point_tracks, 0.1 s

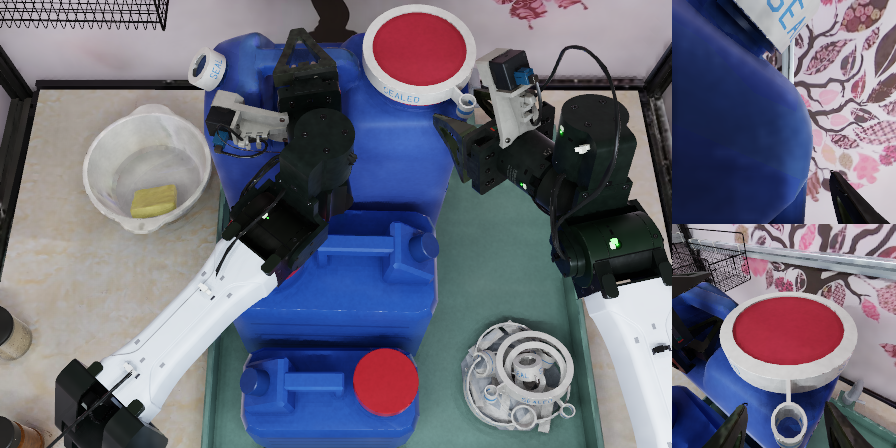R 141 -126 783, -55 -57 61, 82 -51 26, 57. L -42 -189 808, -17 -88 44, -1 -45 -89, 66. Camera 1076, 0 -41 -91
0: (540.4, 167.5, 0.710)
1: (435.5, 127.9, 0.773)
2: (488.8, 95.5, 0.793)
10: (316.1, 146.3, 0.755)
11: (297.7, 34.2, 0.770)
12: (301.9, 83.1, 0.847)

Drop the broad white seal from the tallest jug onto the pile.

0: (542.4, 163.5, 0.704)
1: (438.8, 119.1, 0.765)
2: (489.9, 88.2, 0.783)
10: (315.6, 144.1, 0.757)
11: (300.3, 33.2, 0.774)
12: (302.9, 80.6, 0.847)
